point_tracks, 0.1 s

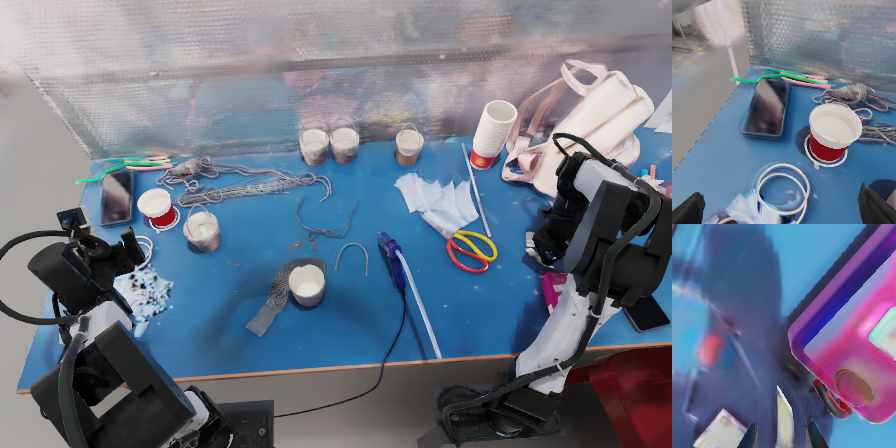R 468 72 896, 14 68 72, -74 55 -38, 25. L -444 29 791, -30 -54 79, 94 -29 16, 88. Camera 828, -1 -54 -84
0: (565.1, 218.8, 0.810)
1: (556.3, 250.9, 0.904)
2: (545.0, 262.9, 0.887)
10: (95.2, 278.9, 0.697)
11: (133.9, 230.7, 0.800)
12: (75.8, 247.3, 0.782)

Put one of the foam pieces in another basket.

0: (562.9, 218.6, 0.811)
1: (554.2, 250.4, 0.906)
2: (542.6, 262.5, 0.889)
10: (95.2, 278.8, 0.696)
11: (133.8, 230.7, 0.800)
12: (76.0, 247.3, 0.782)
